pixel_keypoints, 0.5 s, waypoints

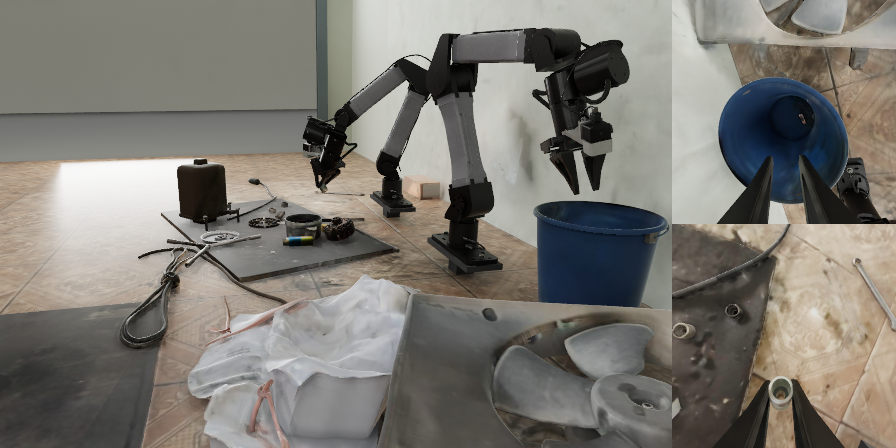R -48 -134 1683, -28 70 65, 72 -29 63, 23. L 425 -67 881, 20 98 -3, -97 20 12, 29. Camera 410, 0 -96 -27

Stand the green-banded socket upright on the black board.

R485415466463436482467435473 L732340500730446501763437500
